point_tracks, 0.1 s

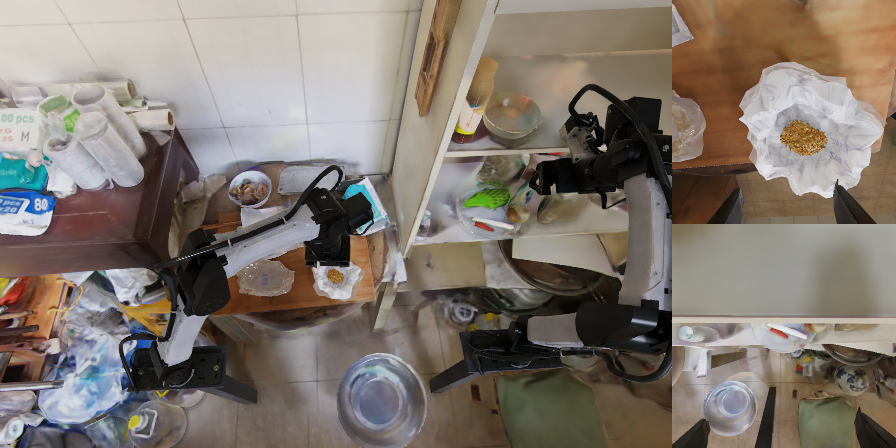R 456 -88 750, 0 2 100, 100 -6 0, 92. L -19 97 890, 1 49 87, 100 2 -2, 54. Camera 933, -2 -50 -87
0: (598.4, 172.0, 0.630)
1: (529.5, 183.2, 0.750)
2: (583.2, 180.2, 0.751)
10: (327.0, 241.6, 0.786)
11: (343.5, 263.9, 0.890)
12: (313.2, 263.4, 0.891)

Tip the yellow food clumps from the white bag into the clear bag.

10: (330.8, 245.3, 0.796)
11: (346.5, 267.5, 0.899)
12: (316.5, 267.2, 0.900)
